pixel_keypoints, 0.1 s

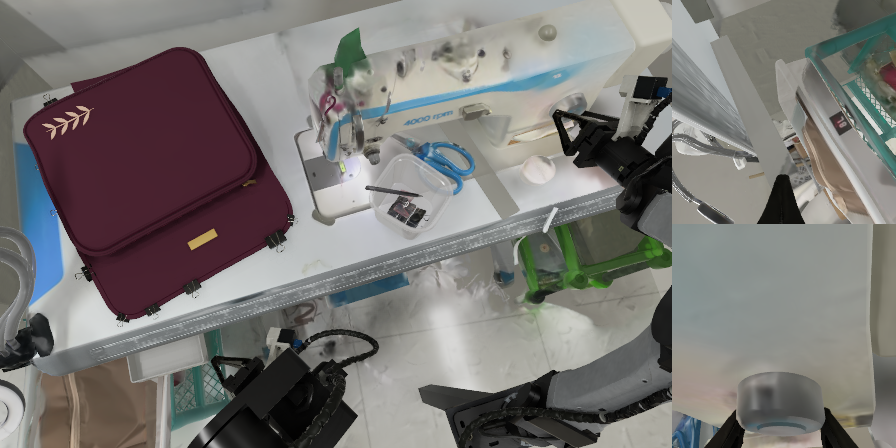R 382 -174 734, -39 -71 59, 89 -12 45, 53. L -200 235 768, -81 -35 48, 11 70 70, 0. Camera 751, -1 -31 -95

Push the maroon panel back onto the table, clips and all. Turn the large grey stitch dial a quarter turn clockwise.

R790410500720341503746340497 L435763500
